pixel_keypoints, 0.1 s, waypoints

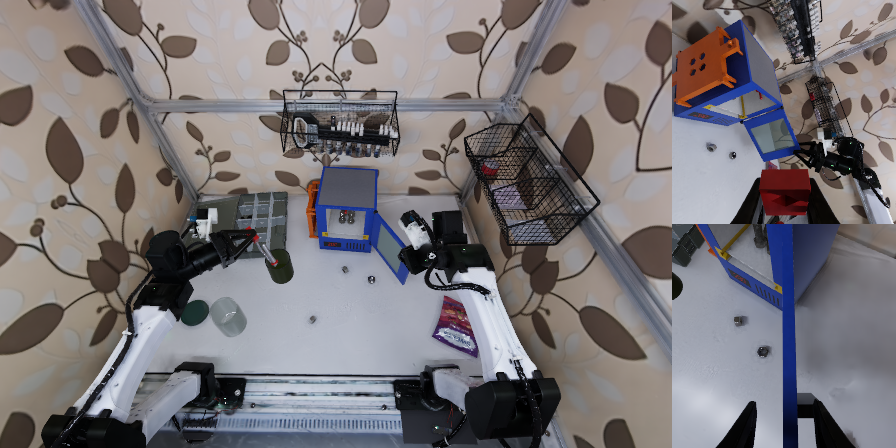R 197 82 788, -29 6 96, 88 -37 29, 40. L -213 30 716, 78 -42 46, 30 -39 -87, 28. Camera 895, -2 -63 -78

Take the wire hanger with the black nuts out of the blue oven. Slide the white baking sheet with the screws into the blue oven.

R600548488563551491582538490 L368552500415516517415520483
